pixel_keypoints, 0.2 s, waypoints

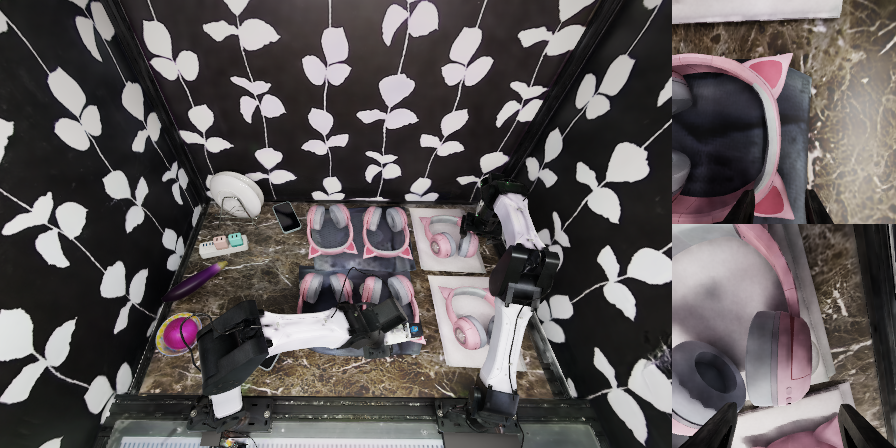R 455 46 978, 9 52 85, 94 23 -24, 69. L 129 310 803, 41 43 80, 7 86 -50, 37. Camera 897, 2 -64 -77

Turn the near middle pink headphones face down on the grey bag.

R650493503625518501651526503 L534662500550690497546652502
